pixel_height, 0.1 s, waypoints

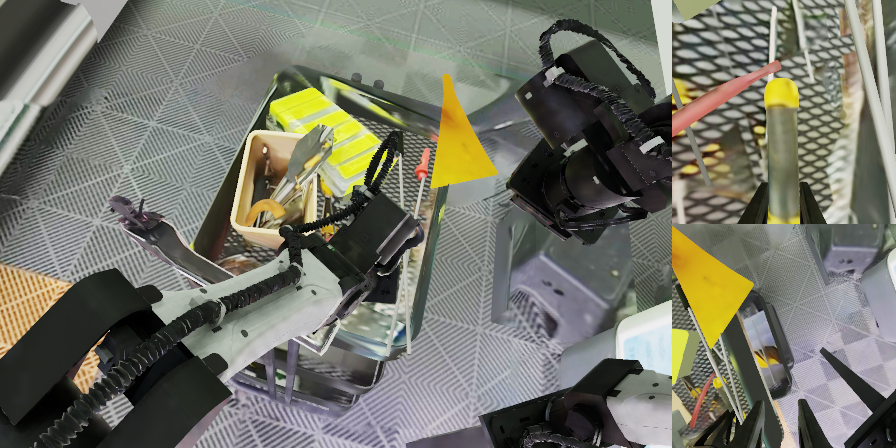R 295 448 281, 15 93 34, 80 9 -59, 24. L 131 618 253, 37 85 37, 93 -34 -16, 22. Camera 639, 12 88 47, 99 -13 0

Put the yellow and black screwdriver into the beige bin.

R534205192501500500501 L369272025499500501478
